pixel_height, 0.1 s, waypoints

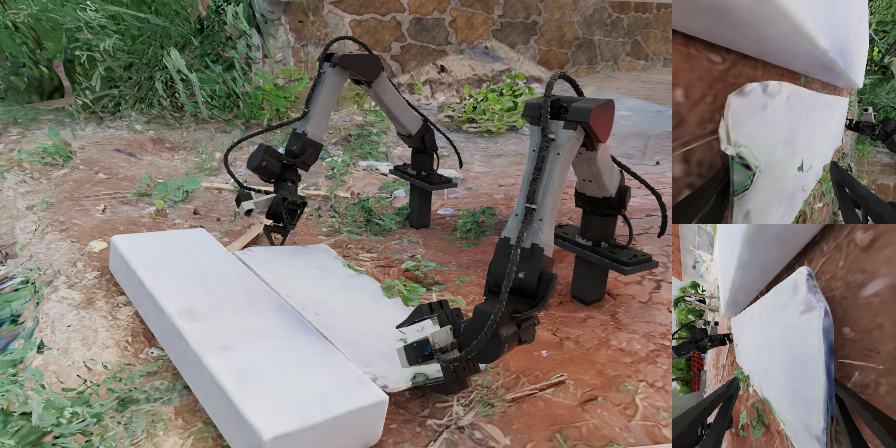R -116 458 1230, 2 57 -82, -39 76 52, 93. L 120 498 807, -73 54 43, -26 -79 55, 93. Camera 550, 0 33 94, 100 0 0

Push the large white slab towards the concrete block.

R279240081503496497500 L409350051501498499500
